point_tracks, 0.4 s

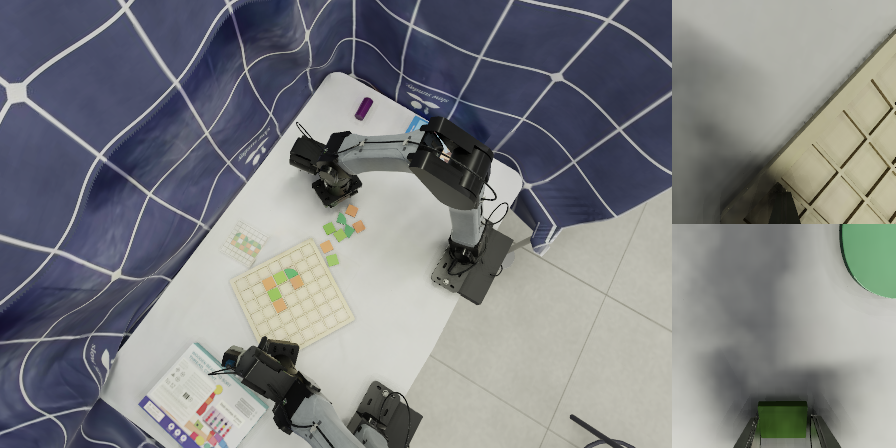R 3 -67 1014, 0 27 96, 85 -50 14, 30. L -144 286 911, -33 -9 94, 24 -97 -1, 0. Camera 974, 0 -26 -97
0: (337.1, 179.2, 0.898)
1: (328.5, 202.1, 1.010)
2: (345.6, 192.3, 1.017)
10: (282.5, 375.0, 0.798)
11: (272.8, 347.0, 0.910)
12: (270.6, 355.6, 0.911)

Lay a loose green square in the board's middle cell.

0: (336.9, 175.9, 0.867)
1: (326.1, 196.1, 0.980)
2: (339.5, 188.6, 0.987)
10: (284.7, 376.8, 0.803)
11: (276.0, 349.7, 0.917)
12: (273.9, 358.3, 0.917)
